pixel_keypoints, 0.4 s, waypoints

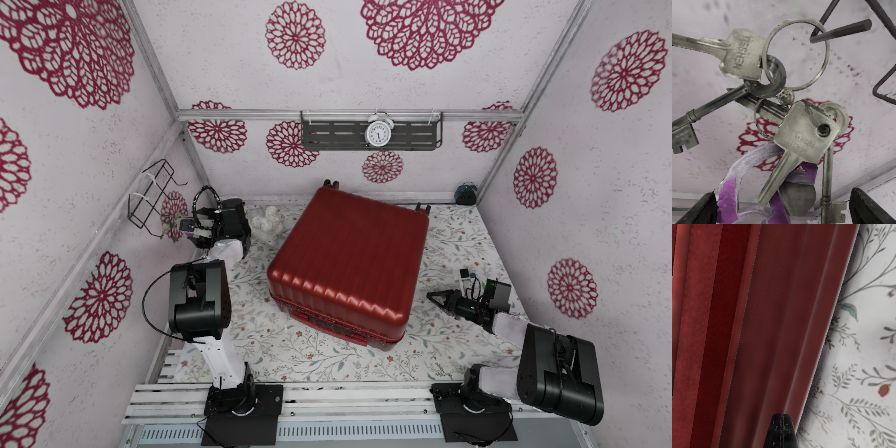R 293 224 867, -76 -16 63, 47 52 71, 0. L -442 6 867, -94 -12 32, 15 -99 6, 77. Camera 891, 1 -65 -76

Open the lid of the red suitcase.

R635628499593606500595609500 L405514492377480491370534491
